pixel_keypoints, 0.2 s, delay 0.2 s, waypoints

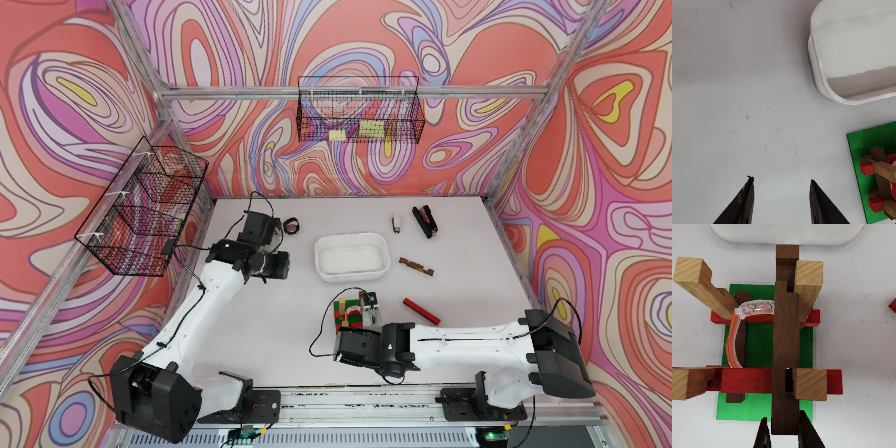R 87 284 764, -7 9 99, 99 -9 8, 15. L -150 115 789, 17 22 96, 98 4 -18, 33. Camera 885, 0 -64 -77

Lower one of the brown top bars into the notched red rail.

R544686505530664505539663503 L426557499456565498434563500
